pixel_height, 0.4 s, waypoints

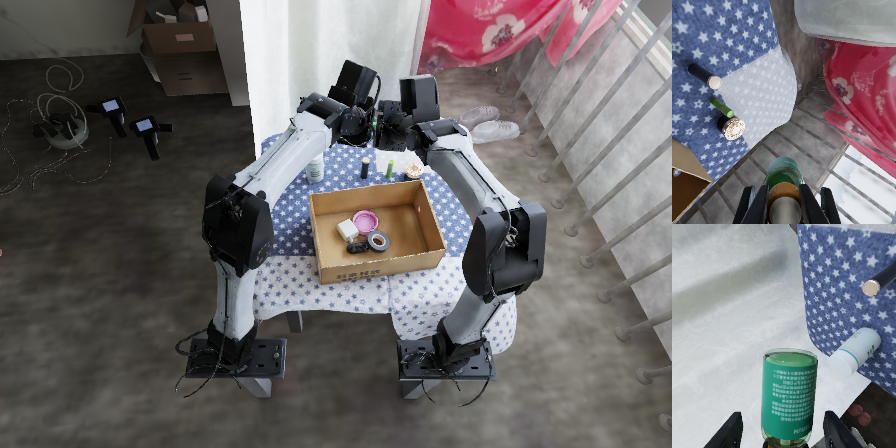R 109 644 666, -36 59 73, -10 75 -65, 53. L 82 638 661, 35 68 65, 13 -72 68, 20. Camera 901, 2 85 52, 100 -2 0

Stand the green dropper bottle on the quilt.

R392136265499484476501 L351128235503520535480
